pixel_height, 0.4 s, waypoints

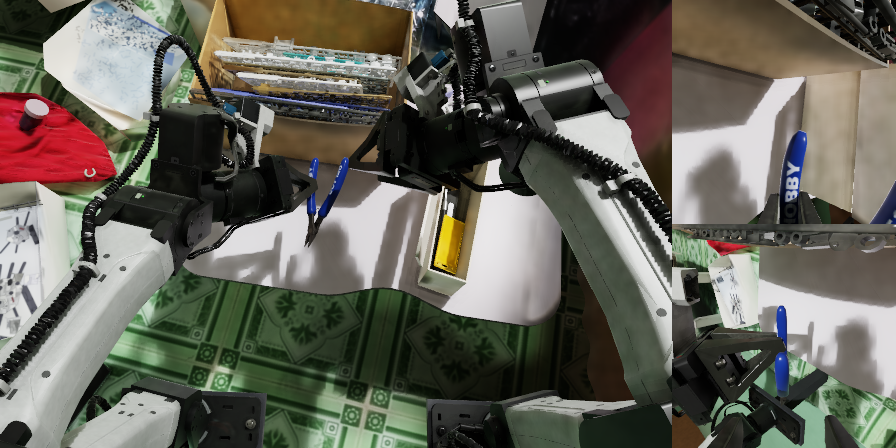R 31 509 244, -69 72 10, 72 69 -1, 46. L -53 581 251, 68 64 36, 70 -71 -5, 11. Camera 729, -2 95 32, 100 2 0

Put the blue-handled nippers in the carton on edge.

R370166220500500501499 L305187147500500500489
